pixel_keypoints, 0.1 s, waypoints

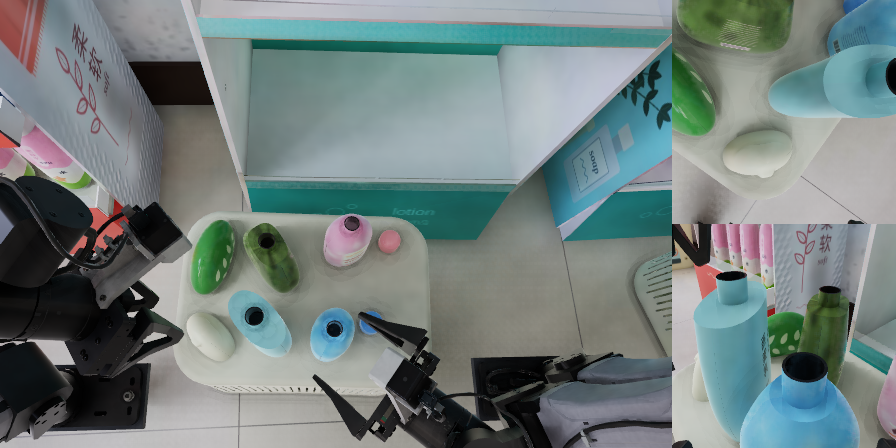R 12 143 565, -79 -54 28, 61 -74 28, 83. L -182 96 518, 48 24 84, 62 59 -52, 52. Camera 703, 5 -31 -95

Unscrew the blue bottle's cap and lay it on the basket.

R619810469497758480557642476 L212622498341677498309601501
